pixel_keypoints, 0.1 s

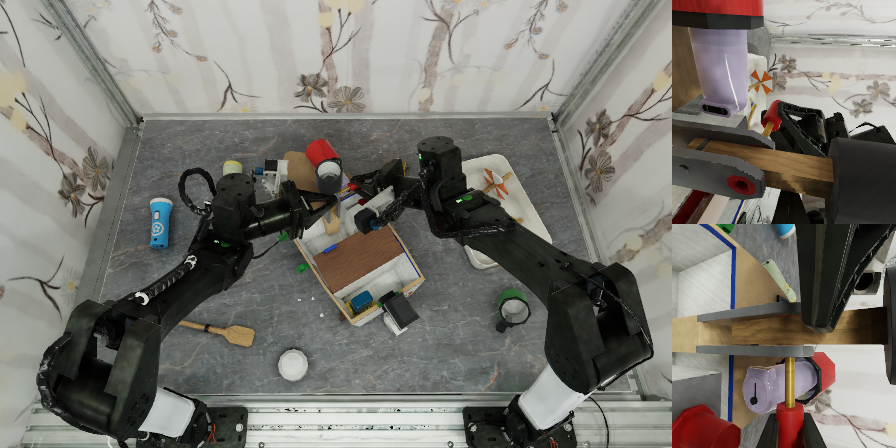R 44 -78 794, -80 -16 58, -26 -77 -58, 16. L -11 -44 751, 89 -30 35, 16 -51 -85, 0. Camera 858, 0 -45 -89

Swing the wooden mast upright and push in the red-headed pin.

R577453500522449494520437506 L433493500495461500493470500
